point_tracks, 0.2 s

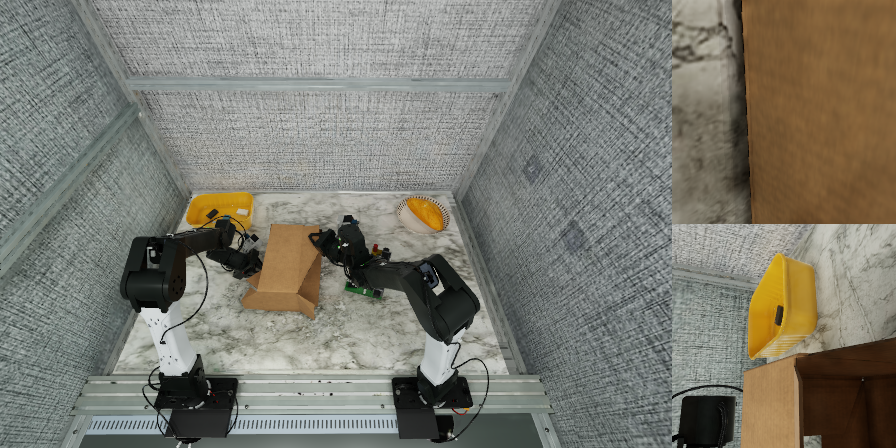R -71 40 887, -71 -32 63, 38 58 72, 2. L -233 162 940, 71 46 53, 70 -47 -54, 0. Camera 873, 0 -63 -78
0: (340.8, 251.5, 0.812)
1: (311.7, 234.8, 0.879)
2: (314.8, 238.7, 0.895)
10: (233.3, 258.7, 0.876)
11: (267.7, 271.7, 0.934)
12: (264.3, 273.9, 0.945)

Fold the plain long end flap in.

0: (340.8, 251.5, 0.812)
1: (311.9, 235.0, 0.880)
2: (314.7, 238.5, 0.894)
10: (231.1, 255.7, 0.871)
11: (266.3, 268.4, 0.928)
12: (263.0, 270.5, 0.940)
